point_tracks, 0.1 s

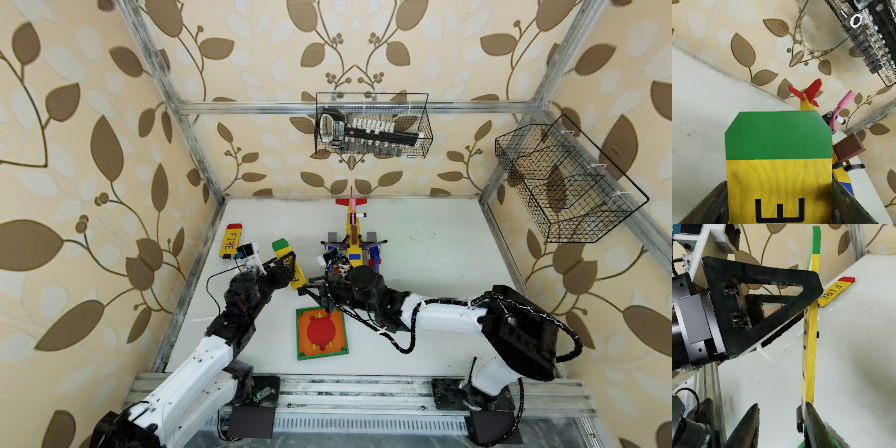R -71 163 740, -89 -12 45, 46 -31 83, 28. L -147 96 778, 36 -59 72, 74 -30 -61, 62. Camera 871, -2 -64 -77
0: (350.3, 295.1, 0.686)
1: (304.7, 289.2, 0.720)
2: (314.3, 280.5, 0.759)
10: (260.6, 290.7, 0.692)
11: (293.4, 254.8, 0.754)
12: (275.4, 261.2, 0.803)

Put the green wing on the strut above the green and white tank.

0: (349.5, 293.3, 0.691)
1: (305.5, 283.9, 0.731)
2: (316.1, 275.8, 0.769)
10: (259.4, 289.3, 0.684)
11: (287.2, 252.9, 0.752)
12: (278.4, 255.7, 0.777)
